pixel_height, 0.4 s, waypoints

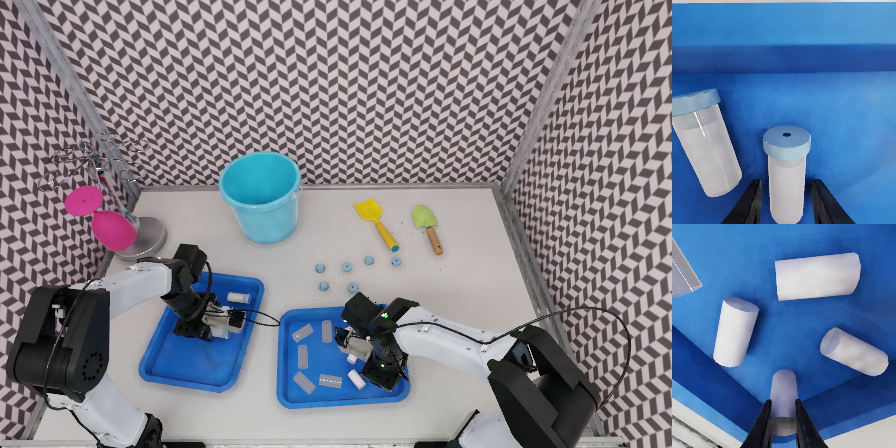R 91 843 281, 1 100 0, 50 0 86, 17. L -306 865 392, 16 99 -4, -15 -1 -99, 37. Camera 881, -1 77 64, 100 1 0

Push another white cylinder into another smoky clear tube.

R385375039500500500497 L211331016499500500501
